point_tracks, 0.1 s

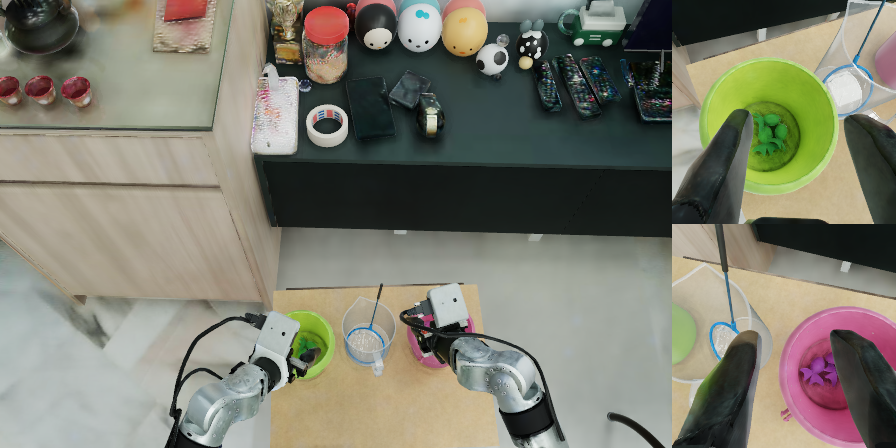R 145 154 990, -30 -27 91, 94 -22 25, 35. L -63 193 988, 40 -24 88, 88 35 -30, 50. Camera 1295, -2 -46 -89
0: (461.0, 352.4, 0.880)
1: (409.4, 322.9, 0.983)
2: (440.0, 314.2, 0.997)
10: (260.0, 376.8, 0.882)
11: (316.4, 351.6, 0.978)
12: (279.3, 334.0, 0.999)

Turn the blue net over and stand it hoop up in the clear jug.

0: (458.1, 351.0, 0.879)
1: (403.8, 318.0, 0.976)
2: (433.2, 309.2, 0.992)
10: (259.2, 378.2, 0.878)
11: (318.2, 349.4, 0.969)
12: (280.7, 331.7, 0.992)
